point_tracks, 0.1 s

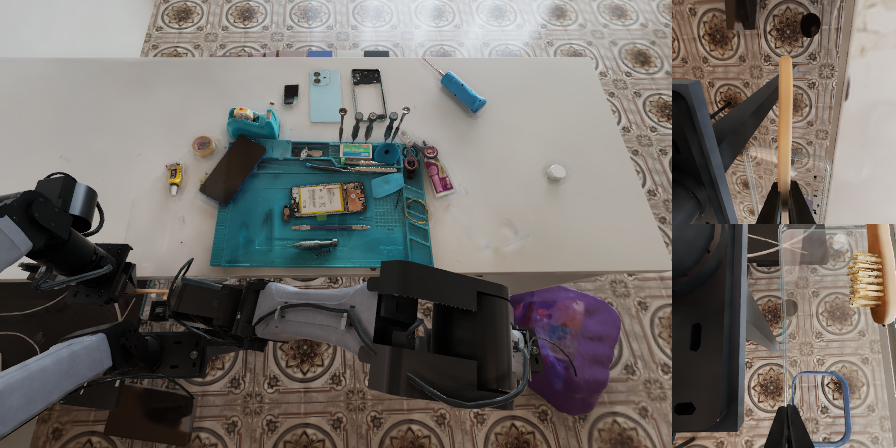R -237 180 582, -57 29 77, 0 -93 36, 2. L -386 122 560, -2 53 85, 1 -85 53, 6. Camera 607, 1 -34 -94
0: (233.1, 312.6, 0.490)
1: (213.0, 322.6, 0.578)
2: (214.6, 310.8, 0.586)
10: (84.9, 262.6, 0.459)
11: (131.8, 282.7, 0.567)
12: (126.6, 296.3, 0.554)

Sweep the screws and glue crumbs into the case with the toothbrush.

0: (232.9, 312.6, 0.489)
1: (212.6, 320.6, 0.578)
2: (214.2, 309.8, 0.585)
10: (85.5, 259.5, 0.460)
11: (131.6, 280.3, 0.568)
12: (127.9, 290.6, 0.558)
